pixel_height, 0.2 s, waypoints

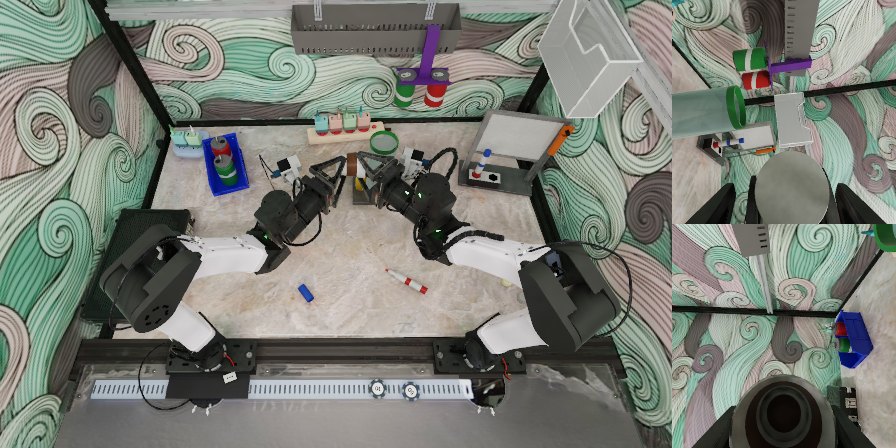R 44 611 506, -71 -4 71, -1 100 6, 59. L -2 617 498, 64 -13 76, 0 -99 -17, 68. Camera 876, -2 86 51, 100 2 0

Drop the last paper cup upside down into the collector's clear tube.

R361166265500500499497 L342166263500499500501
